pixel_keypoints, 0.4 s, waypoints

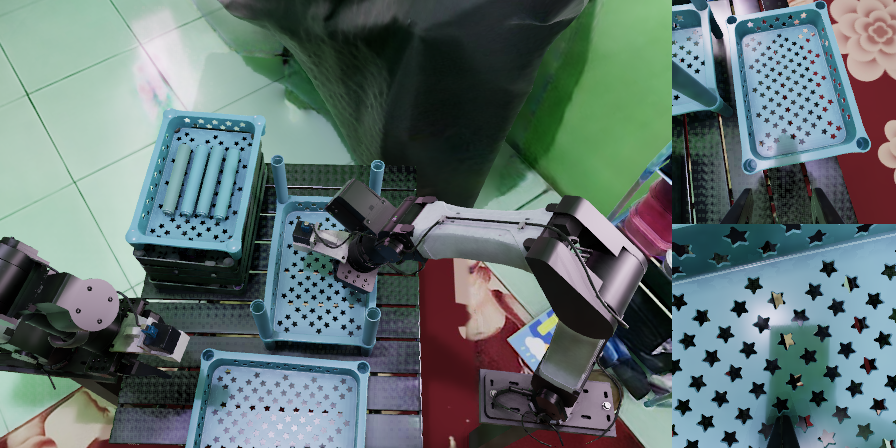R 5 81 983, -41 35 84, 27 -84 47, 0. L -231 186 787, 61 51 61, -27 86 -44, 38. Camera 950, 1 -48 -88

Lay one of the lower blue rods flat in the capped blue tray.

R544553511512594511515579511 L277598523371648466374572478
